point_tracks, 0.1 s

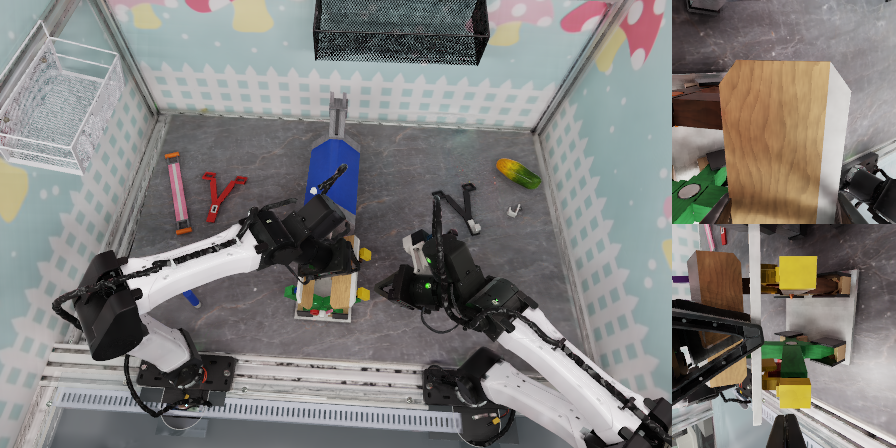R 88 125 807, -69 7 72, 68 40 62, 0. L 15 91 852, 52 34 79, 85 -19 -48, 55. Camera 944, 1 -49 -87
0: (434.1, 290.7, 0.721)
1: (377.8, 286.5, 0.801)
2: (384.0, 289.6, 0.813)
10: (310.0, 252.0, 0.758)
11: (359.3, 265.7, 0.834)
12: (327.8, 271.0, 0.870)

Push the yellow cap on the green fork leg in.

0: (428.8, 293.0, 0.734)
1: (373.6, 290.6, 0.813)
2: (379.8, 293.7, 0.825)
10: (310.5, 253.5, 0.758)
11: (350.7, 267.6, 0.845)
12: (336.6, 270.1, 0.862)
